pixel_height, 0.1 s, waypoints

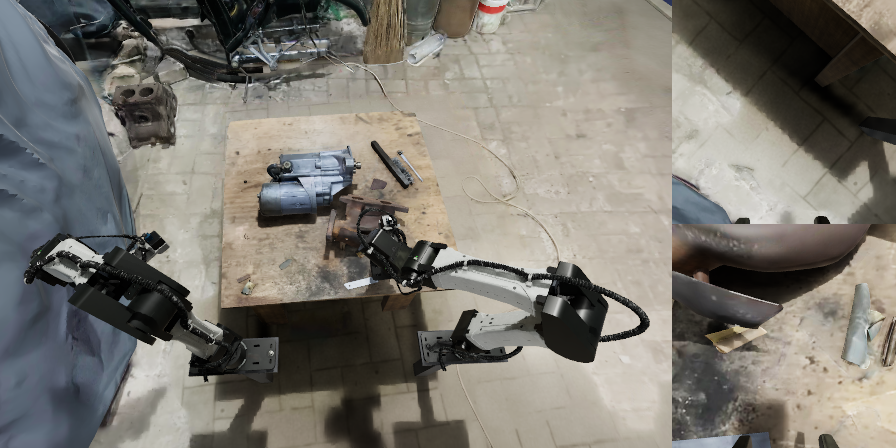R 134 826 354, -8 87 49, 99 1 15, 31. L -432 808 302, 29 91 31, 75 -1 -66, 29. Camera 900, 1 87 49, 100 -1 0

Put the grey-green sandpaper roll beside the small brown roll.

R397257076503511499499 L155276092500500500499
